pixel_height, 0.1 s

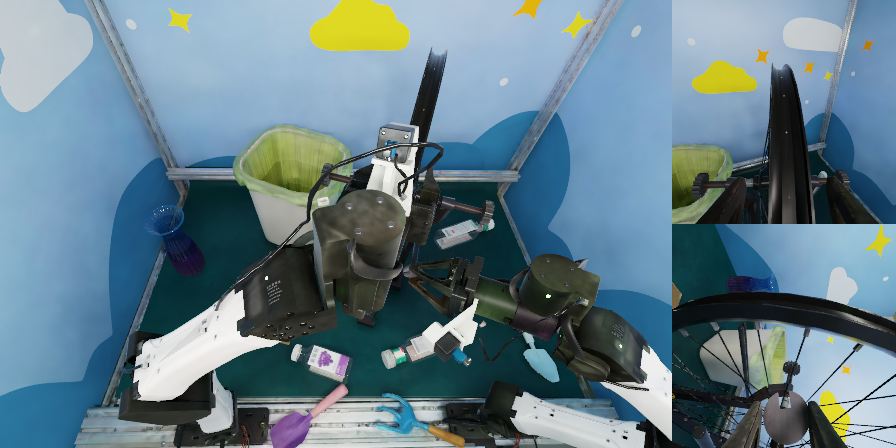R 148 465 262, -86 20 46, -17 -98 12, 32. L 100 290 320, 37 -2 93, 92 -10 -37, 55. Camera 870, 3 79 62, 100 -3 0

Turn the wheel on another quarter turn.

R418275405500500500496 L409165582498500501471
